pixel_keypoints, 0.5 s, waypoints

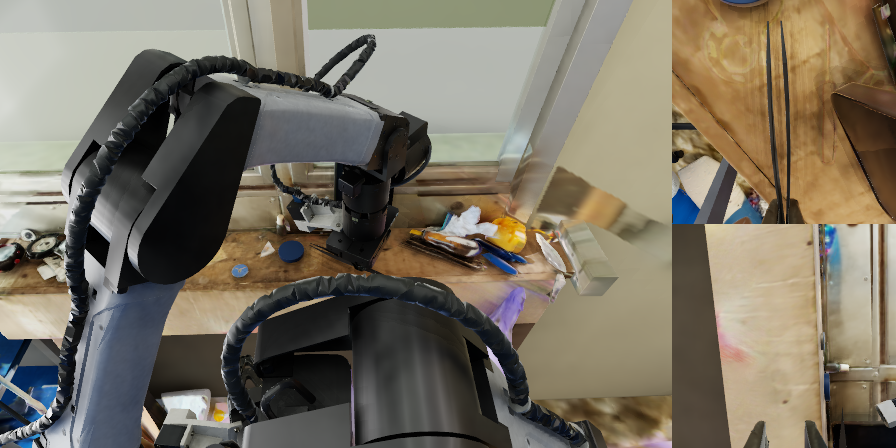R -118 194 567, -35 -51 79, 5 -85 -53, 22. L 37 58 639, 1 64 77, 46 -68 57, 6. Camera 539, 0 -68 -73

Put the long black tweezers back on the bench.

R432842500413731498411703502 L534476516533551509527574500
